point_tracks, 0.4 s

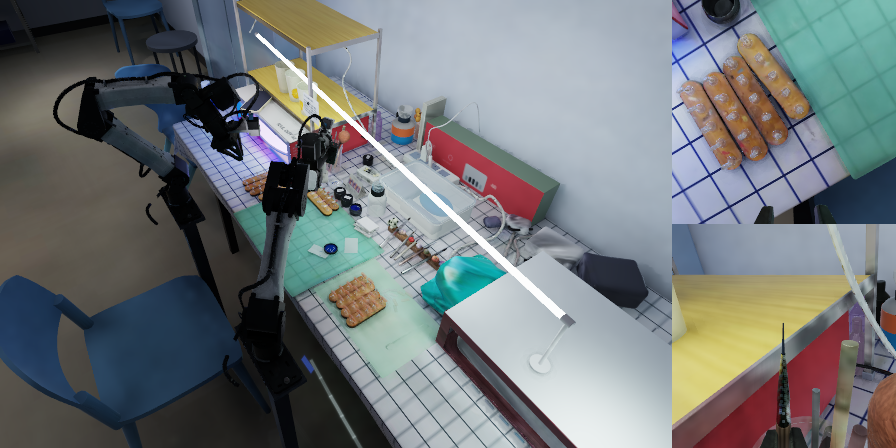R -24 -283 1387, 29 -65 71, 94 32 -10, 6. L -291 -208 1269, 42 64 65, 4 70 -71, 19. Camera 907, -1 -72 -70
0: (317.0, 157.5, 1.302)
1: (325.1, 136.9, 1.388)
2: (332.5, 139.2, 1.385)
10: (215.4, 123.6, 1.191)
11: (238.8, 158.9, 1.255)
12: (240.3, 151.3, 1.283)

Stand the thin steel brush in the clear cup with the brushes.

0: (317.0, 157.5, 1.301)
1: (323.3, 136.1, 1.387)
2: (334.3, 139.6, 1.383)
10: (215.5, 123.6, 1.191)
11: (238.7, 159.0, 1.255)
12: (240.3, 151.3, 1.283)
